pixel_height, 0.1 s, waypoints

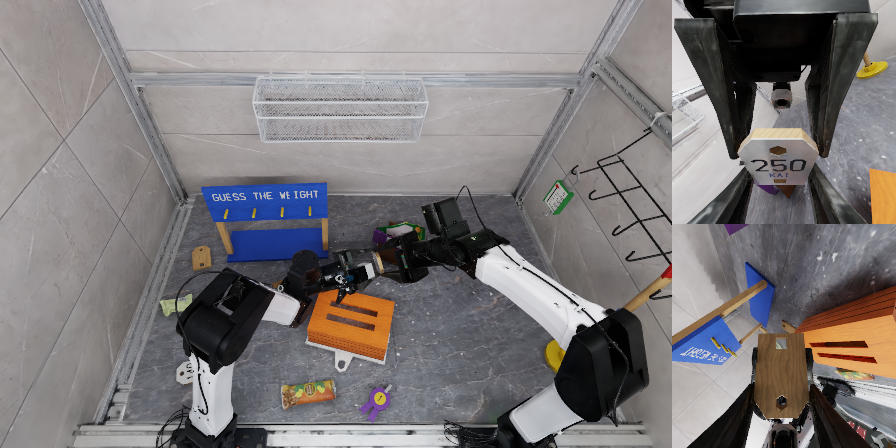R 113 685 461, -70 66 27, 29 61 -74, 51. L 98 717 483, 93 0 36, 28 62 -73, 51. Camera 891, 1 77 64, 100 -1 0

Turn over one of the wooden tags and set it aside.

R383261207500500500513 L375261176501501499459
